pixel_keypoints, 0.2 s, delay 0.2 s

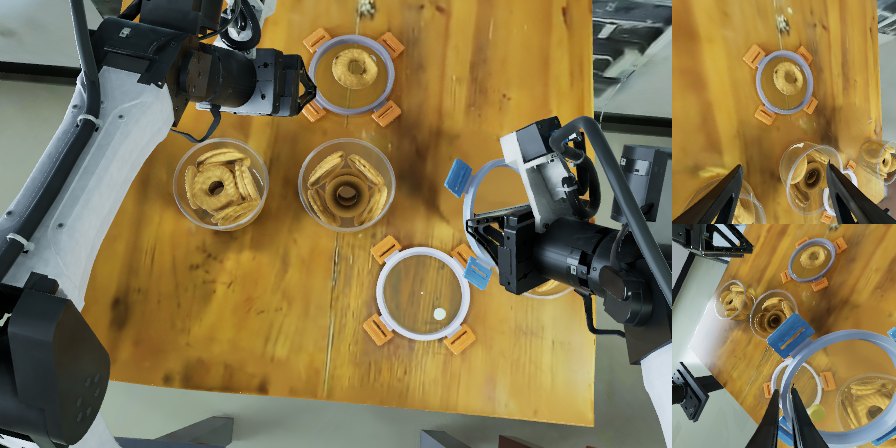R 146 1 615, -55 -23 81, 83 -28 48, 8. L -64 -154 704, 48 -8 88, 88 13 -47, 70. Camera 782, 1 -23 -97

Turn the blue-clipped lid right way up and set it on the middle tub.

R698535534574461435582453441 L314411442448381356415418412
